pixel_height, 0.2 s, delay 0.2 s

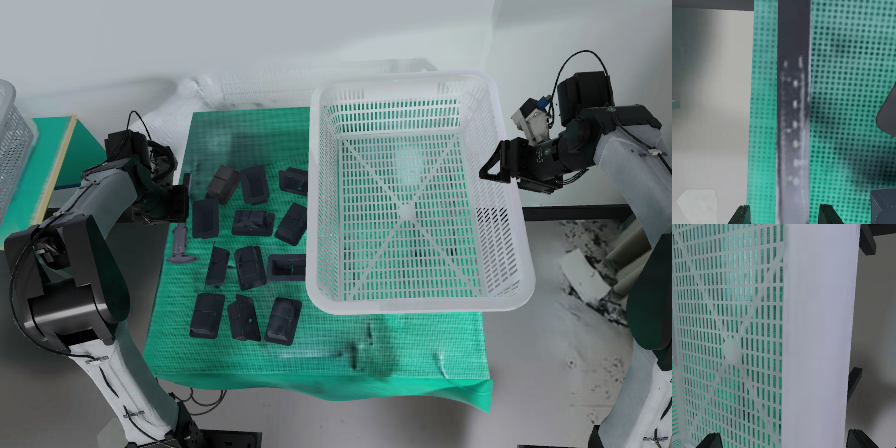R 222 726 447, -51 82 25, 85 52 3, 64. L -401 824 458, -2 96 28, 100 2 3, 36. Camera 850, -8 89 45, 100 9 0

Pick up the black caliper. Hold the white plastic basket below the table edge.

R495187099495501498499 L180220015497500499499
